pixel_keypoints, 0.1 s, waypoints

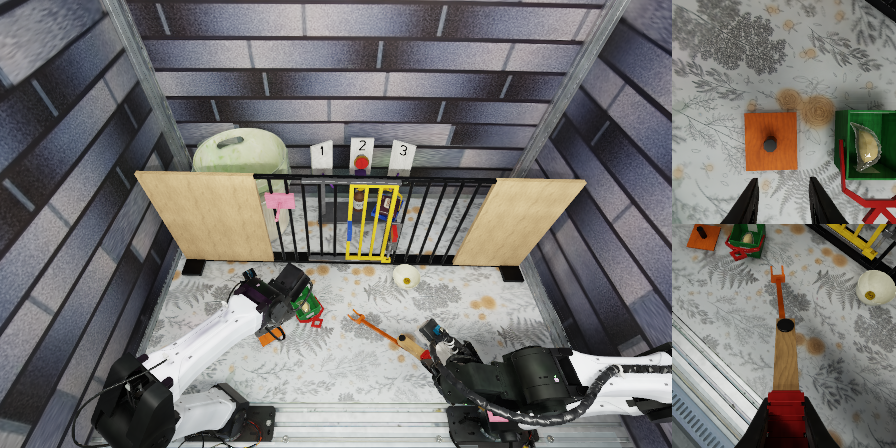R 195 282 674, -40 11 91, 75 -53 39, 23. L -168 234 825, -21 32 92, 84 -43 34, 36. Camera 886, 1 -64 -77

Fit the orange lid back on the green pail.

R638730499590708506596697493 L433633499442629500420647496
